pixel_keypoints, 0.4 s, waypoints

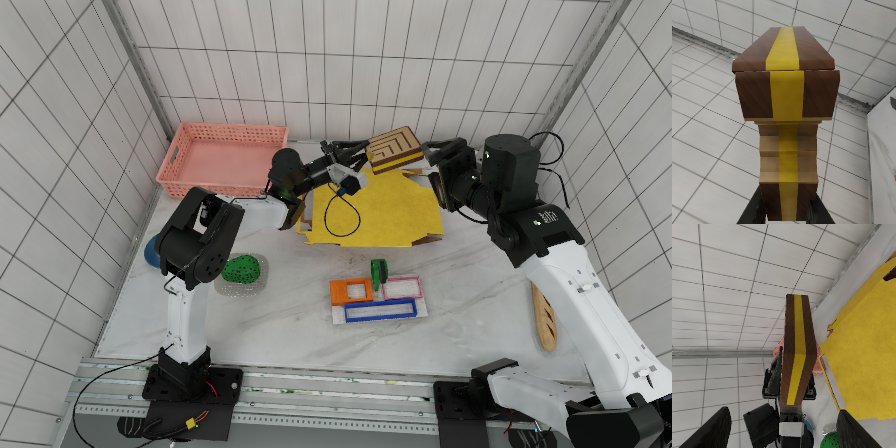R 175 -113 684, -39 -49 78, 35 70 62, 66. L 68 -163 813, 90 -43 1, 33 71 62, 28. Camera 856, 1 -56 -83

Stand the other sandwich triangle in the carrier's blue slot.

R621435551577371548586422540 L482421492532390479529379500
